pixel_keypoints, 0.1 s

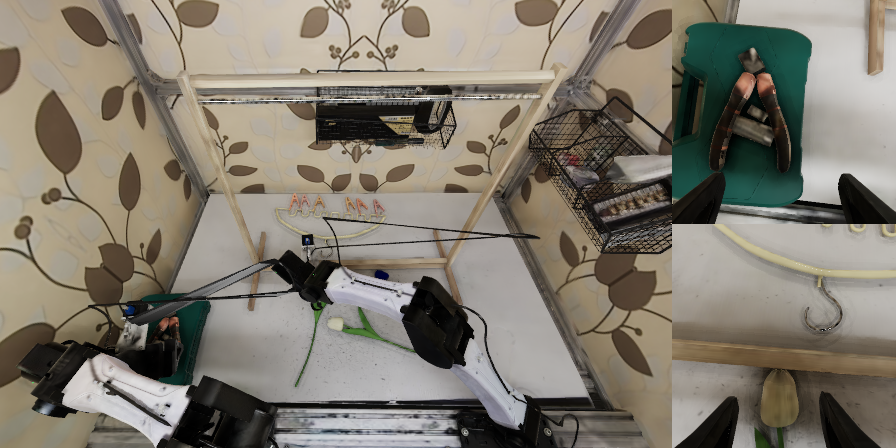R -71 138 856, -7 -6 100, 99 -9 6, 59. L -384 275 632, -4 15 99, 99 -9 5, 84. Camera 802, 0 -64 -77

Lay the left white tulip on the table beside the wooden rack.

R475593534464579530488575529 L285719500350686500298694500
